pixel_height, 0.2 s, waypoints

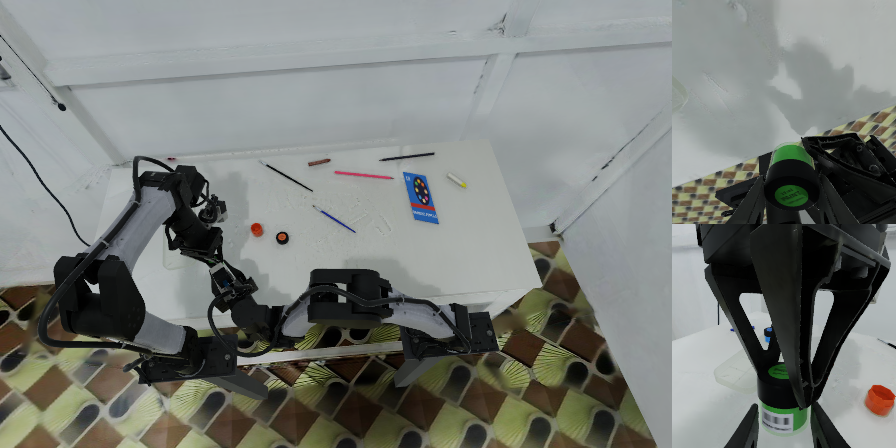R -299 864 349, -59 1 81, 81 -2 59, 34. L -309 834 362, 17 97 -19, 95 -21 -22, 34. Camera 959, -2 88 48, 100 2 0

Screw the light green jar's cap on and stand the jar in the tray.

R220269094500501500466 L214261117501516497490
